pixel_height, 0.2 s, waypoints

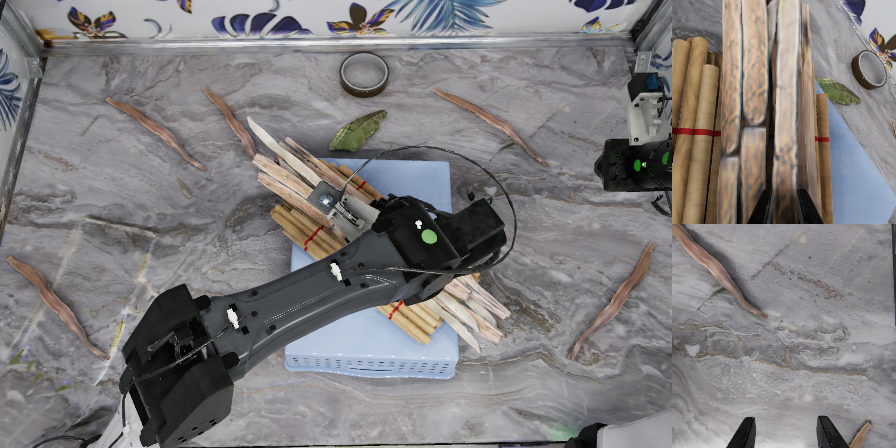R 389 683 394, -1 88 47, 100 0 1, 37. L 34 687 315, -29 69 67, 59 -41 69, 15. Camera 838, -1 91 41, 100 1 0

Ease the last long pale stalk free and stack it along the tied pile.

R615167154500500500499 L365218154501500499485
